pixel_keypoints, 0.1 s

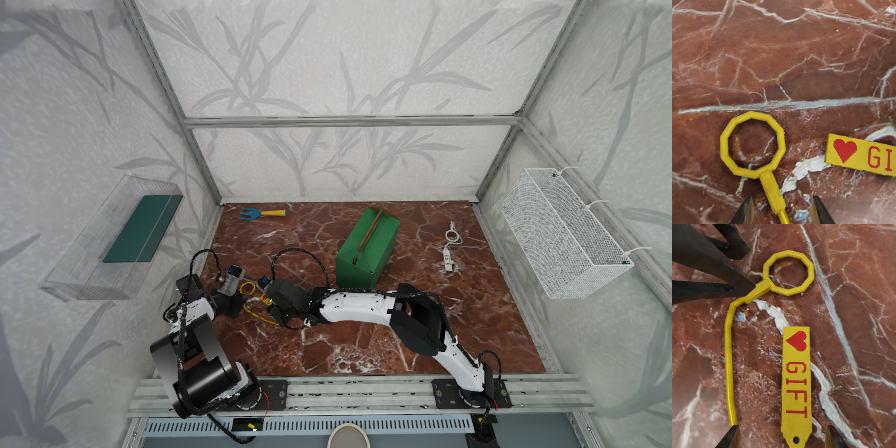R -188 253 865, -58 19 80, 55 -63 55, 46. L -304 232 892, 28 0 96, 92 28 -27, 32. Camera 882, -1 -65 -76

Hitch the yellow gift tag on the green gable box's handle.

R459623509432632506448604510 L387622504413605514395602503
